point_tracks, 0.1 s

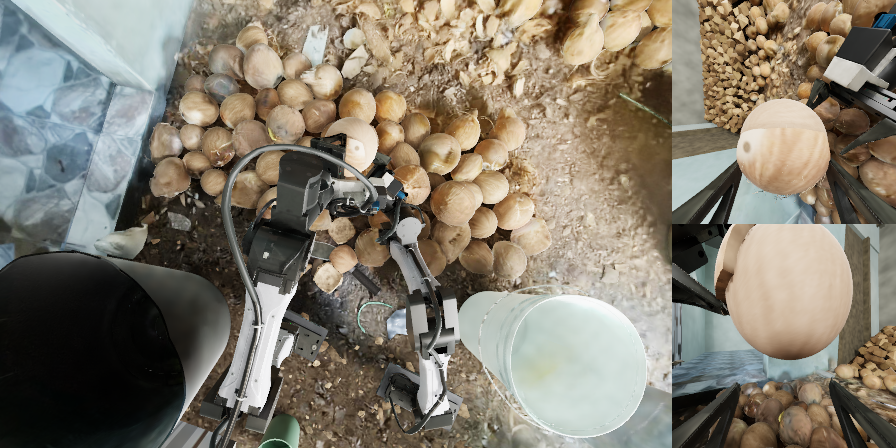R 32 -136 701, -69 -61 -39, 63 -77 8, 91. L 9 -122 582, 42 -64 65, -3 70 71, 81. Camera 1045, 0 -10 -100
0: (383.7, 197.8, 0.748)
1: (334.6, 182.3, 0.696)
2: (365.6, 145.3, 0.705)
10: (310.8, 195.7, 0.504)
11: (339.8, 180.4, 0.618)
12: (341.8, 134.1, 0.546)

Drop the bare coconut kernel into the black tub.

0: (377.1, 190.3, 0.740)
1: (328.8, 173.7, 0.679)
2: (361.5, 136.1, 0.688)
10: (304.7, 199.0, 0.528)
11: (345.9, 182.4, 0.624)
12: (331.6, 143.1, 0.578)
